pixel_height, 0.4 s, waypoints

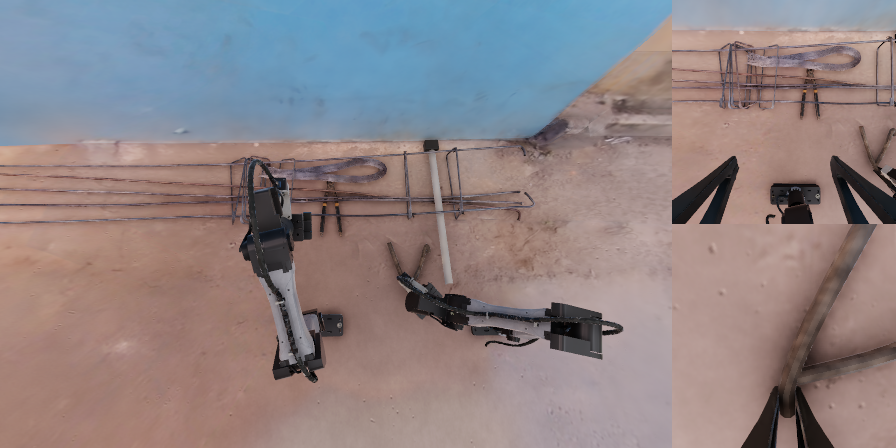R 256 1054 28, -23 94 25, 71 -1 71, 17. L -129 755 206, -1 89 45, 100 0 1, 93. Camera 1076, 0 97 25, 100 0 0

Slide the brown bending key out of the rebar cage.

R411295018501500503483
